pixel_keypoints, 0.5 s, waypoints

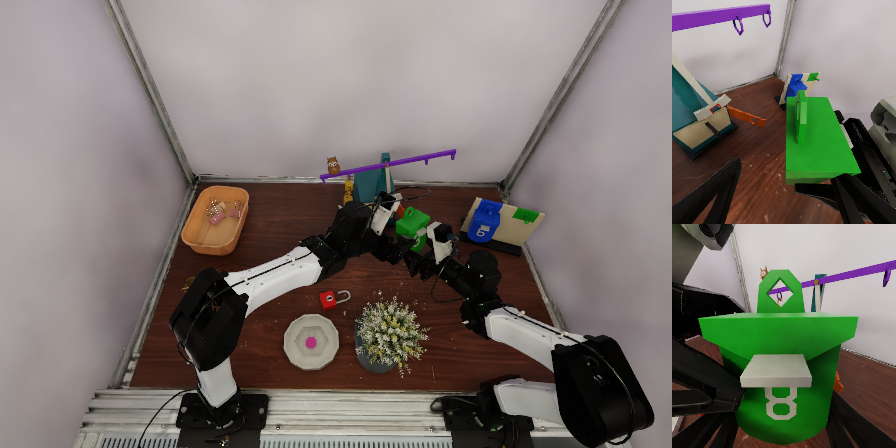R 192 44 855, -61 -55 56, 79 -46 40, 70. L 146 21 833, 77 -16 62, 61 46 -64, 90. Camera 894, 2 -62 -79

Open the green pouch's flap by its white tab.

R615572501566538503587515498 L532509492584510492553481488
